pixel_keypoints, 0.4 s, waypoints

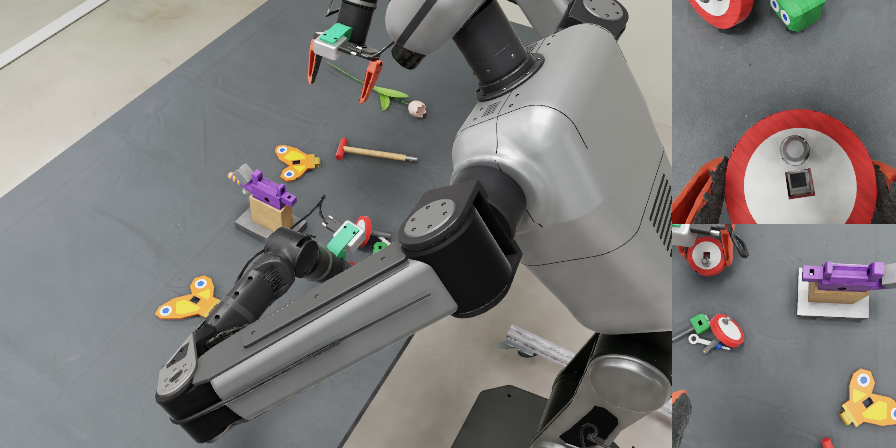R 4 -239 1138, -26 88 40, -86 -40 32, 97. L 16 95 1188, 37 21 90, 77 47 -43, 60. Camera 983, 0 -67 -74

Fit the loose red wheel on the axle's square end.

R521193500532313500474279500 L460544463497570474480553460
